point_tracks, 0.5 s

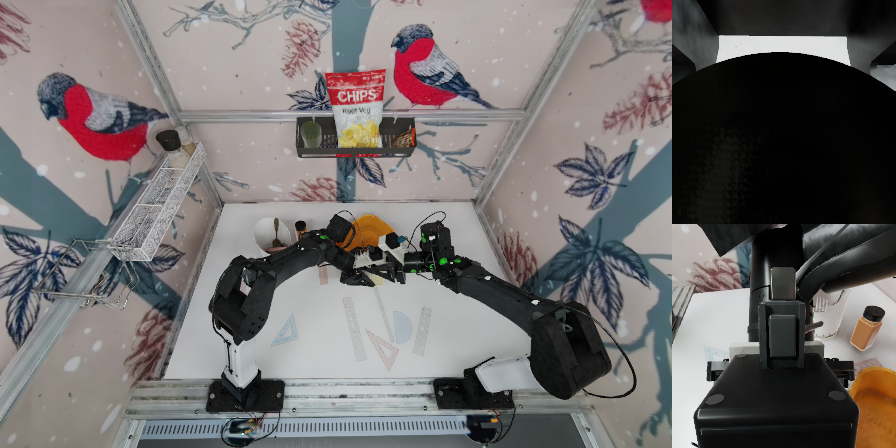R 103 112 770, -93 10 35, 17 -74 66, 40. L 107 159 821, 78 50 37, -18 74 -65, 42. Camera 880, 0 -65 -76
0: (416.3, 261.4, 0.729)
1: (371.5, 272.4, 0.751)
2: (373.2, 254.9, 0.790)
10: (340.7, 258.4, 0.777)
11: (370.6, 285.7, 0.801)
12: (372.5, 267.8, 0.841)

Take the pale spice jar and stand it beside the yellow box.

0: (416.7, 261.5, 0.728)
1: (372.1, 270.2, 0.755)
2: (373.4, 257.2, 0.784)
10: (340.5, 258.8, 0.777)
11: (370.1, 288.8, 0.795)
12: (372.4, 266.0, 0.847)
